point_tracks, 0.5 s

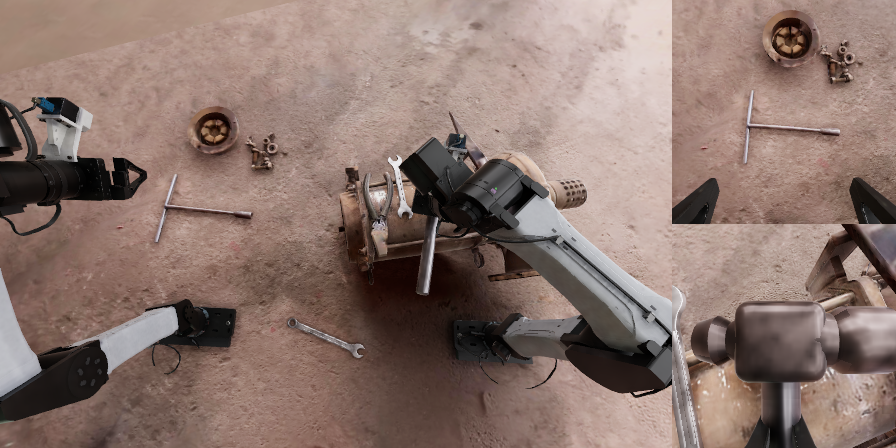R 207 -56 583, 16 -14 98, 97 20 -13, 14. L -404 -91 509, 4 -24 97, 100 4 -3, 95. Camera 774, -2 -25 -97
0: (448.1, 201.2, 0.466)
1: (426.8, 196.0, 0.585)
2: (443.2, 199.0, 0.581)
10: (46.5, 180.6, 0.392)
11: (145.8, 175.6, 0.507)
12: (84.7, 173.4, 0.510)

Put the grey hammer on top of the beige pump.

0: (448.2, 197.5, 0.461)
1: (431.7, 185.9, 0.576)
2: (441.5, 188.1, 0.573)
10: (46.5, 180.6, 0.392)
11: (145.9, 175.6, 0.507)
12: (84.8, 173.5, 0.510)
